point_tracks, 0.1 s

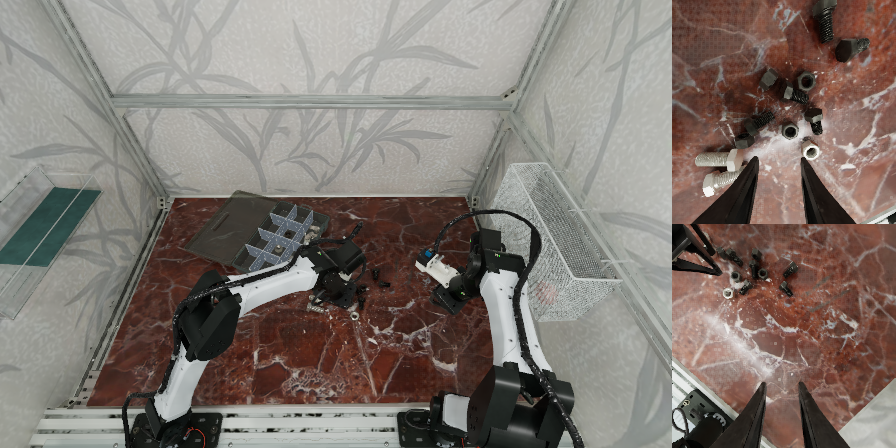R 248 178 805, -26 39 88, 72 -53 45, 31. L 15 210 914, 22 49 85, 89 25 -37, 40. Camera 888, 0 -64 -77
0: (467.6, 285.9, 0.699)
1: (431.2, 303.3, 0.794)
2: (443.2, 290.2, 0.817)
10: (331.4, 285.5, 0.812)
11: (351.1, 303.2, 0.903)
12: (331.8, 296.1, 0.925)

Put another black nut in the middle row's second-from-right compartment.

0: (467.6, 285.8, 0.699)
1: (431.2, 303.3, 0.794)
2: (443.2, 290.1, 0.817)
10: (333.8, 286.0, 0.809)
11: (353.7, 302.6, 0.901)
12: (333.9, 295.4, 0.923)
